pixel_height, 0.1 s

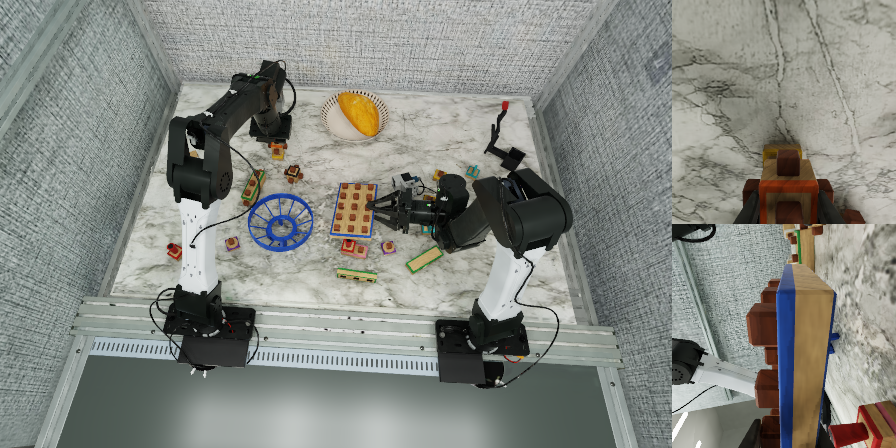R 89 764 436, -98 11 14, 9 99 -15, 27. L -161 798 672, 3 97 25, 100 -1 -9, 30. Camera 865, 0 89 46, 100 0 0

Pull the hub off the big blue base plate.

R373209101500500500473 L275140067501500501470
